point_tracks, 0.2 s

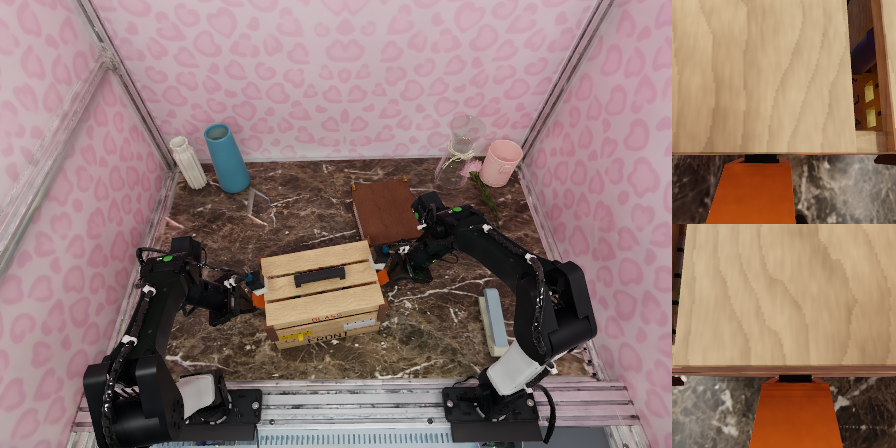R 129 127 891, -58 57 58, -19 -79 58, 7. L -192 189 857, 62 38 69, 16 79 -59, 8. Camera 940, -2 -55 -83
0: (428.0, 251.1, 0.820)
1: (392.8, 283.3, 0.883)
2: (389.6, 273.1, 0.898)
10: (205.3, 294.1, 0.775)
11: (250.9, 313.4, 0.849)
12: (250.5, 302.0, 0.865)

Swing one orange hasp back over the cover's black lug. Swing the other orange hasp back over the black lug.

0: (426.7, 249.1, 0.810)
1: (390.2, 280.3, 0.874)
2: (387.1, 269.6, 0.890)
10: (206.2, 289.5, 0.771)
11: (252.4, 306.7, 0.849)
12: (251.6, 295.0, 0.865)
